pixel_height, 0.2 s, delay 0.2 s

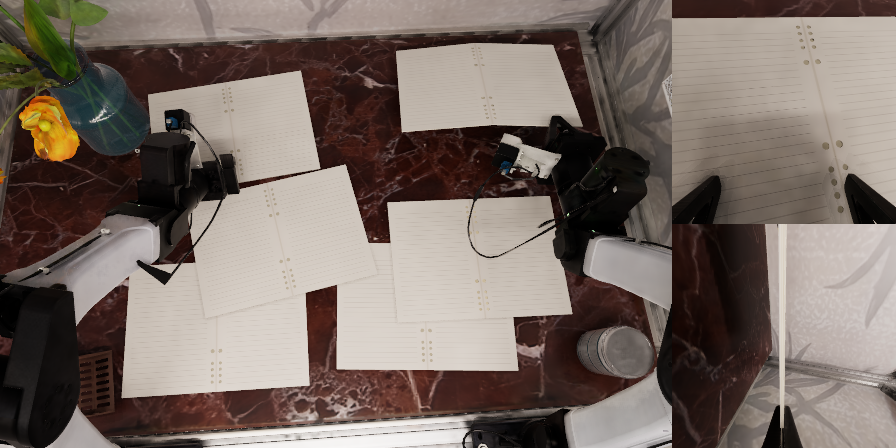R 374 652 361, 3 27 96, 0 -96 27, 2. L -216 736 319, 6 73 68, 99 -13 5, 90. Camera 758, 2 96 28, 100 -2 0

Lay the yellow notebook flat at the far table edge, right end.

R515157108494500501498 L201161036501501501501
